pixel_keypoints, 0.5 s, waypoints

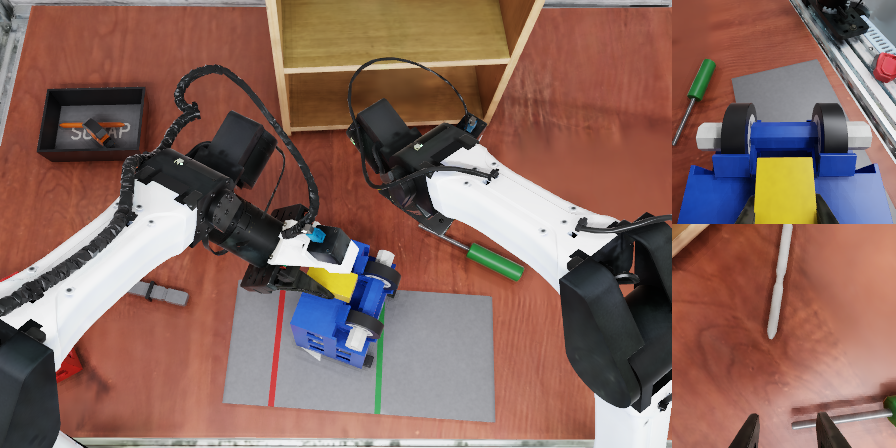R 131 -36 871, 24 4 97, 79 58 -22, 35. L -9 66 737, 74 48 47, -34 87 -35, 30. Camera 855, 0 -37 -93

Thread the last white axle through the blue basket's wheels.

R569445540583422526609455525 L411511500489595507496572493
